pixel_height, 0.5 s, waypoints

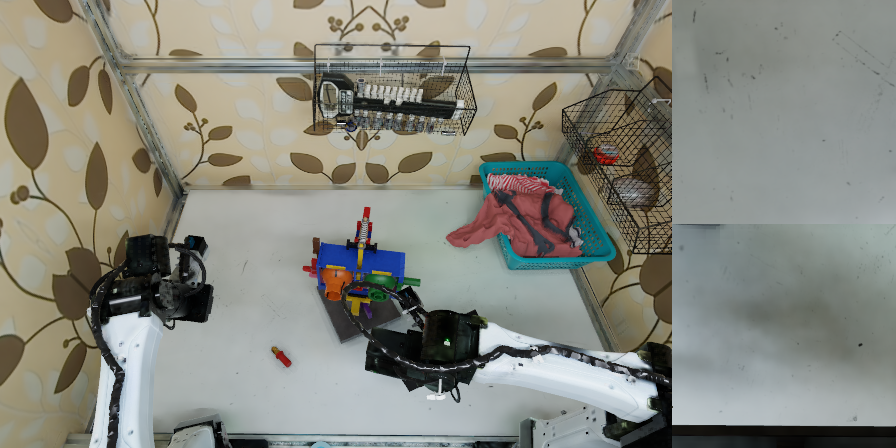R 171 687 273, 22 84 50, 88 -40 28, 8. L -274 680 364, 7 89 46, 99 0 -15, 27. Camera 893, -1 78 63, 100 2 0

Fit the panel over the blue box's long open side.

R353309210543543550492 L202300213500500500501
